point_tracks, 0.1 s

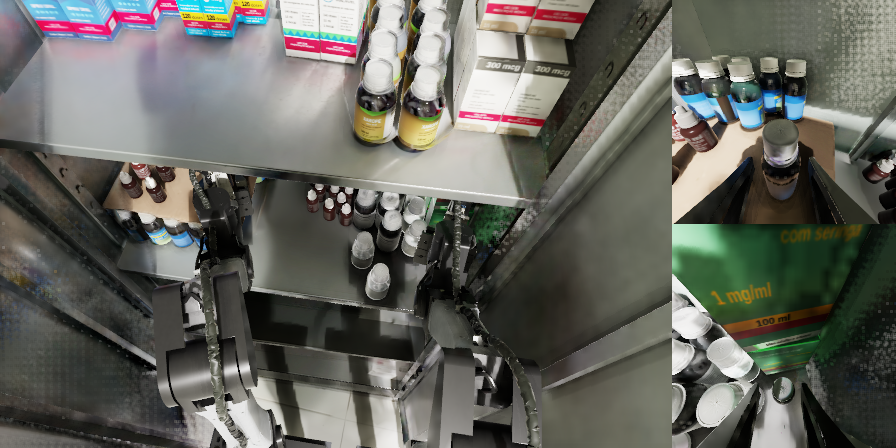R 217 17 852, 25 -45 85, 95 27 -13, 43. L -227 -93 858, -22 -72 66, 98 -19 11, 56. Camera 843, 0 -50 -87
0: (443.3, 265.0, 0.750)
1: (430.0, 228.1, 0.856)
2: (461.5, 236.9, 0.848)
10: (224.9, 220.0, 0.779)
11: (241.3, 173.8, 0.862)
12: (203.1, 180.5, 0.854)

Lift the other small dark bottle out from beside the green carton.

0: (444.6, 265.4, 0.766)
1: (431.6, 228.2, 0.872)
2: (462.6, 237.0, 0.863)
10: (224.9, 220.0, 0.779)
11: (241.4, 173.7, 0.862)
12: (202.9, 180.6, 0.854)
